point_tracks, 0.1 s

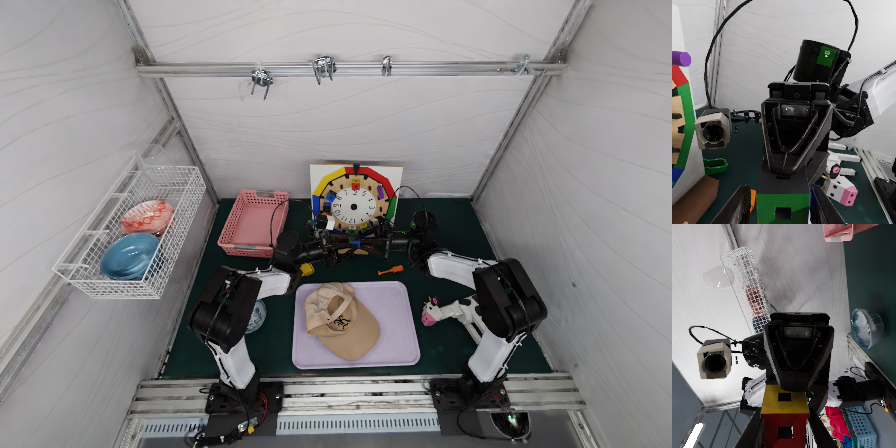R 66 51 790, -100 1 -1, 1 82 57, 26. L 46 55 793, 97 -22 7, 19 56 -81, 35. Camera 881, 0 -64 -77
0: (400.0, 240.8, 0.792)
1: (359.1, 235.2, 0.777)
2: (358.5, 247.5, 0.803)
10: (311.4, 252.3, 0.784)
11: (354.0, 249.0, 0.771)
12: (349.5, 237.3, 0.815)

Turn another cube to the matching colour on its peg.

0: (400.0, 240.9, 0.792)
1: (359.0, 236.6, 0.781)
2: (358.5, 246.1, 0.801)
10: (311.4, 252.3, 0.784)
11: (353.9, 248.8, 0.771)
12: (349.7, 237.6, 0.814)
